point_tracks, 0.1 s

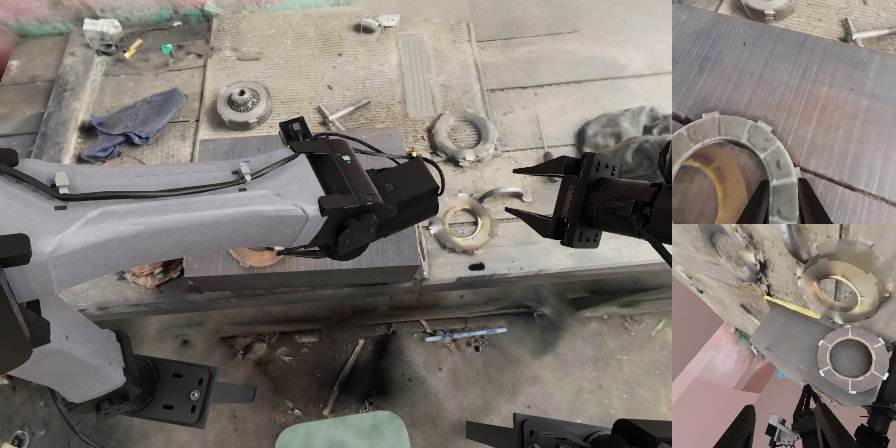R 234 -40 495, -55 -21 81, -15 98 15, 46. L -38 -30 554, -25 -20 95, 92 -34 17, 21. Camera 597, -5 -41 -91
0: (631.5, 209.1, 0.398)
1: (527.0, 166.1, 0.490)
2: (515.4, 217.5, 0.500)
10: (328.0, 218.3, 0.440)
11: (322.3, 198.1, 0.557)
12: (295.2, 207.7, 0.550)

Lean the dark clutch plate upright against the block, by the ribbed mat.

0: (631.5, 208.9, 0.398)
1: (526.9, 165.9, 0.490)
2: (515.3, 217.4, 0.500)
10: (326.2, 204.1, 0.406)
11: (319.3, 185.5, 0.522)
12: (294.8, 194.3, 0.517)
